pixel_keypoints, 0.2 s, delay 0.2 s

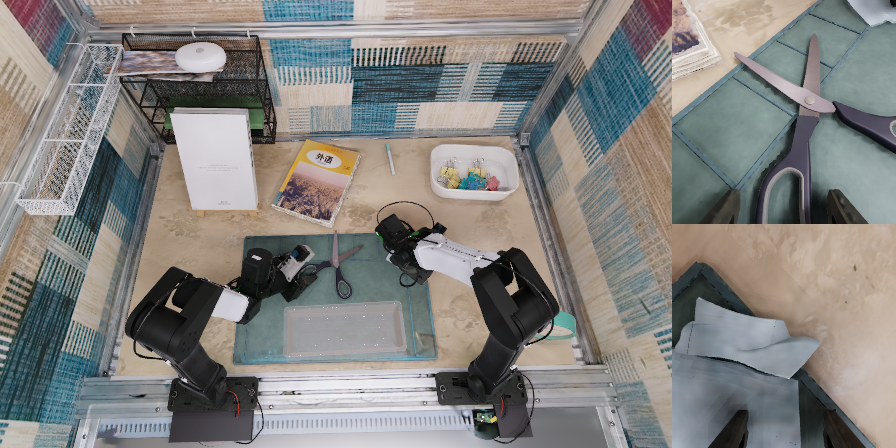R 210 108 1042, 27 19 94, 75 58 -33, 45. L -78 122 1041, 66 -18 73, 61 69 -38, 53. Camera 997, -2 -47 -88

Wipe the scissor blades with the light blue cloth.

R575555500570553499588572501 L435589500478582502464556499
